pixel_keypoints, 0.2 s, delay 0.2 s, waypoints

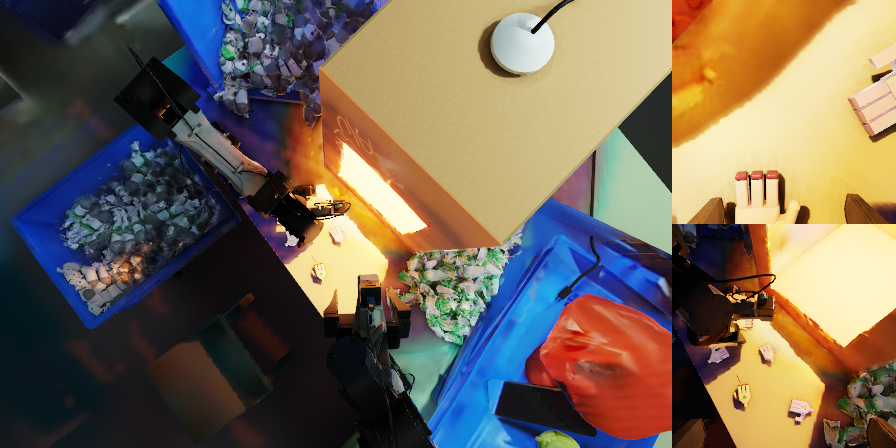R 49 124 672, -3 -65 76, 100 -4 0, 92. L -58 -29 961, 34 7 94, 2 100 -8, 68. Camera 974, 0 -7 -100

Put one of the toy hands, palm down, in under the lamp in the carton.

R534699498496608499560604499 L457472505477503506477456504
